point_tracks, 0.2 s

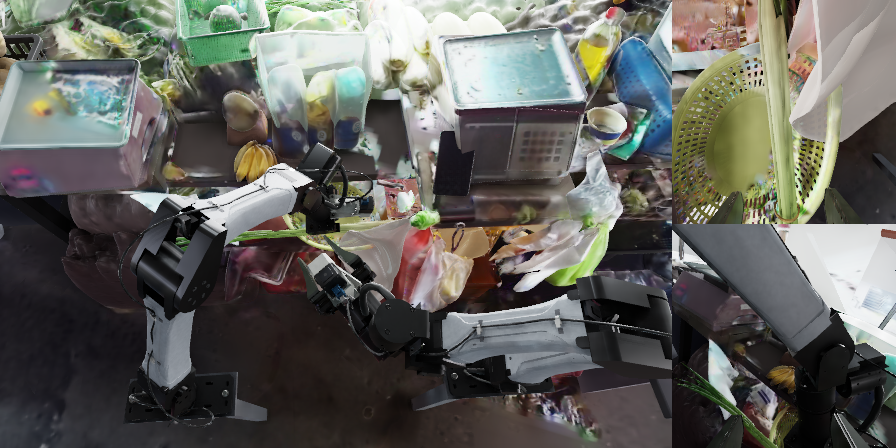R -32 46 643, -61 -72 33, 76 -65 0, 53. L -5 -10 916, 34 25 91, 3 96 -28, 49. Camera 751, -1 -47 -88
0: (362.9, 310.9, 0.604)
1: (299.1, 266.7, 0.643)
2: (333.3, 237.8, 0.643)
10: (313.5, 204.2, 0.807)
11: (334.3, 234.3, 0.906)
12: (333.4, 205.5, 0.925)

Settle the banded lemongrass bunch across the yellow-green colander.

0: (362.9, 310.9, 0.604)
1: (299.3, 266.5, 0.643)
2: (333.1, 238.0, 0.643)
10: (309.3, 194.9, 0.776)
11: (334.4, 224.9, 0.874)
12: (333.2, 194.7, 0.891)
